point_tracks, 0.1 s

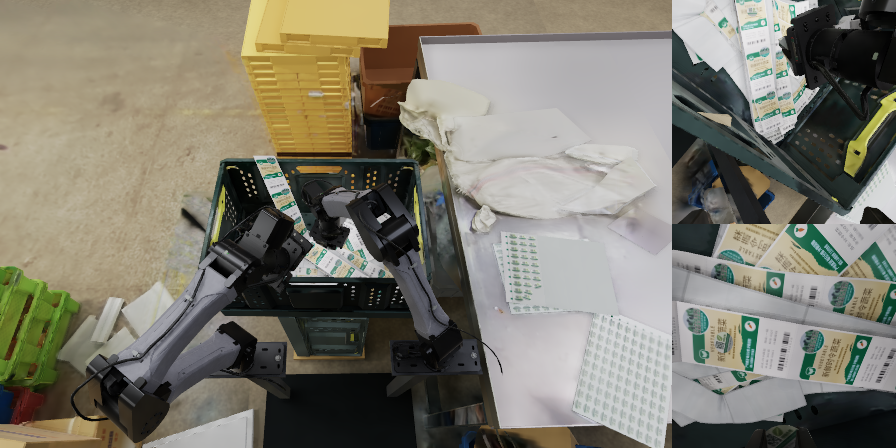R -18 65 1160, -1 49 87, 92 35 -19, 16. L -87 78 862, 35 7 94, 57 -81 -15, 80. Camera 1008, -1 -48 -88
0: (329.9, 226.5, 1.055)
1: (324.7, 243.3, 1.163)
2: (335.6, 247.7, 1.156)
10: (270.1, 259.9, 0.750)
11: (309.6, 241.1, 0.855)
12: (285.0, 276.4, 0.870)

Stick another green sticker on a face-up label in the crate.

0: (326.3, 234.6, 1.099)
1: (322.5, 250.0, 1.208)
2: (332.1, 254.3, 1.201)
10: (269.5, 260.0, 0.748)
11: (309.3, 240.9, 0.852)
12: (284.7, 276.3, 0.868)
